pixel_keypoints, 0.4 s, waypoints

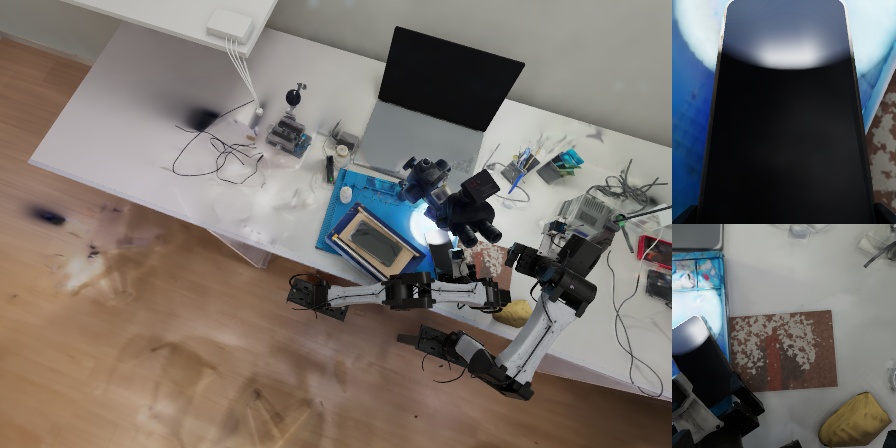R 516 89 933, 16 -17 97, 94 34 -9, 95. L 386 150 1192, -15 -40 91, 98 -21 7, 85. Camera 1220, 0 -28 -96

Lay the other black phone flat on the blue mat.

R710569500 L622586517614549509597557511
